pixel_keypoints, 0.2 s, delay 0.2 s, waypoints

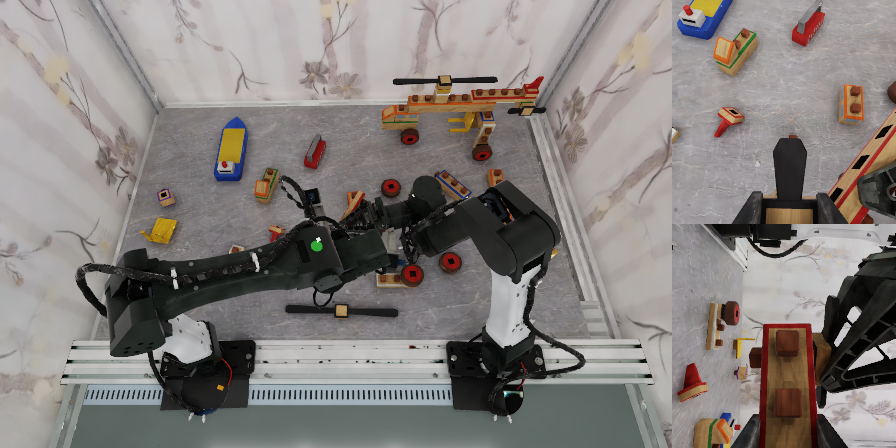R 14 11 816, -96 24 -11, 1 -40 -92, 31. L -38 19 774, -13 -34 93, 98 -21 7, 30. Camera 879, -2 -47 -88

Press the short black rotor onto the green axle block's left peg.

R561491507508515491508509526 L472553509490518505479515512
